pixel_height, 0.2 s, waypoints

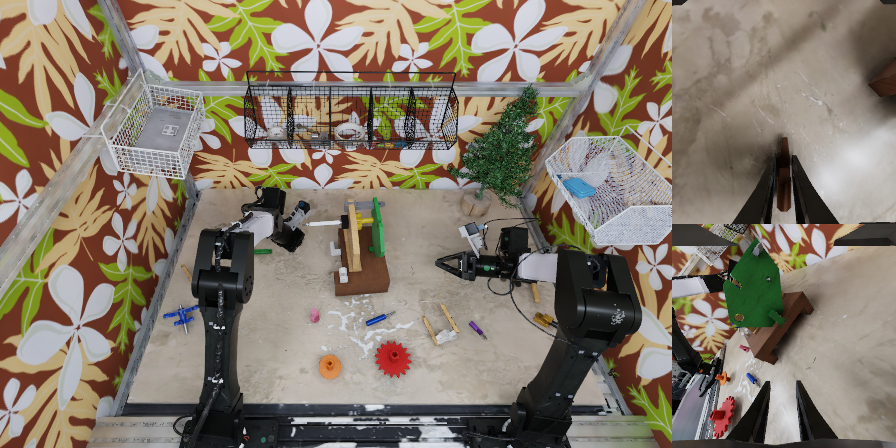R 284 782 522, -90 30 30, 43 65 63, 27. L -119 857 650, 30 87 38, 79 0 -62, 13. Camera 874, 0 77 64, 100 0 0

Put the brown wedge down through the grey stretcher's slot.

R441263092500500500501 L297242016499500499487
